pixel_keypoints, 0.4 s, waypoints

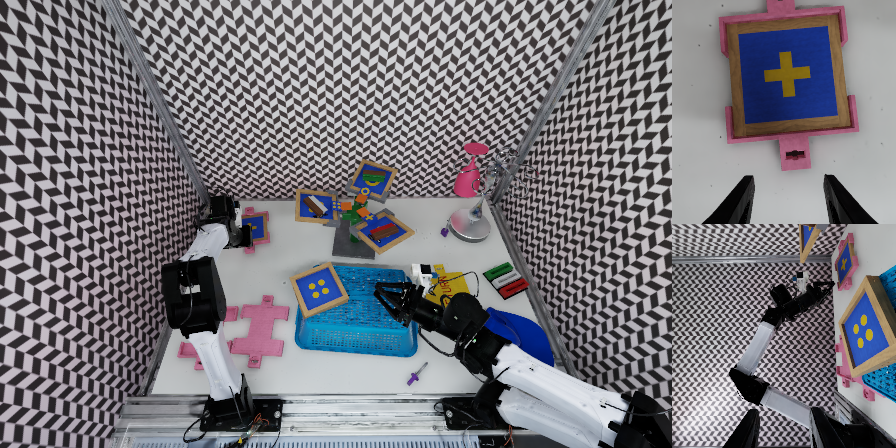R 102 156 707, -87 -37 32, 2 63 78, 36. L -316 54 1019, -3 18 98, 100 -8 4, 51. Camera 905, -1 -63 -78

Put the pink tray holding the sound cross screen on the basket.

R593635500545592504543606496 L399514526420525523397530518
